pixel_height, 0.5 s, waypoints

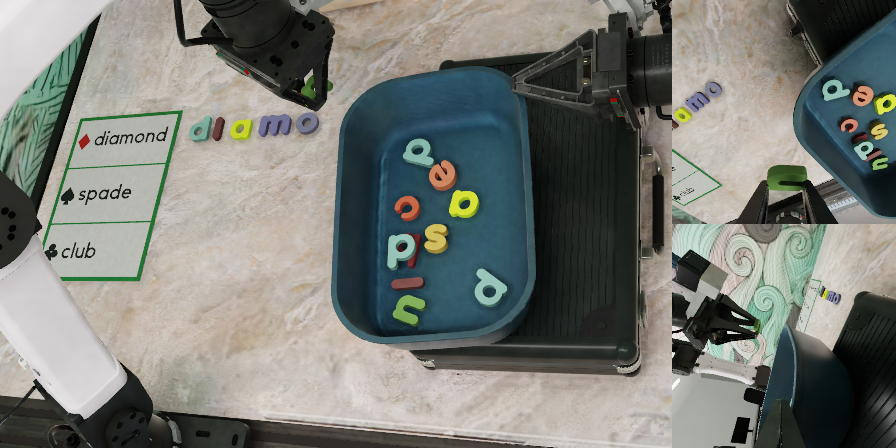R -74 647 462, -99 4 17, 8 97 23, 0. L -259 600 470, 0 100 -4, 73 -3 -68, 24. Camera 779, -32 83 46, 93 36 0

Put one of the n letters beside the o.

R527083132 L299073124503553500495
